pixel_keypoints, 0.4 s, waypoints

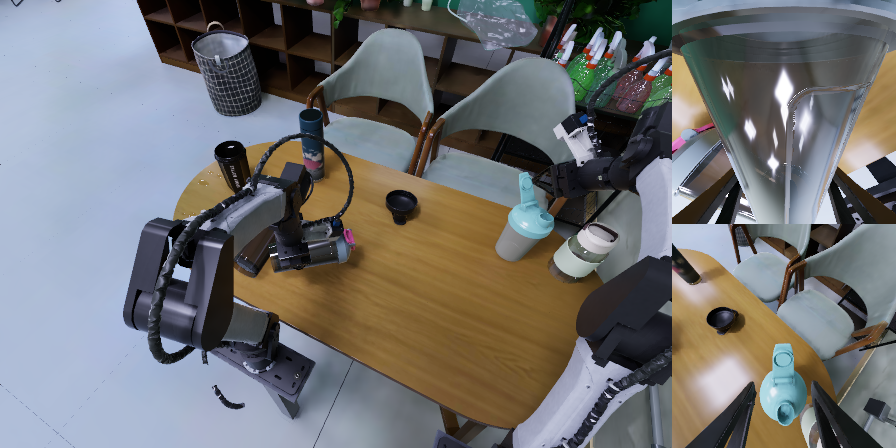R 446 -98 678, -20 -9 98, 95 -27 17, 58. L -93 65 765, 5 48 88, 23 85 -47, 76. Camera 714, 0 -63 -78

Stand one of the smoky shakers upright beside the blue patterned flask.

R770426498696437499730423499 L451500488463555501458516483
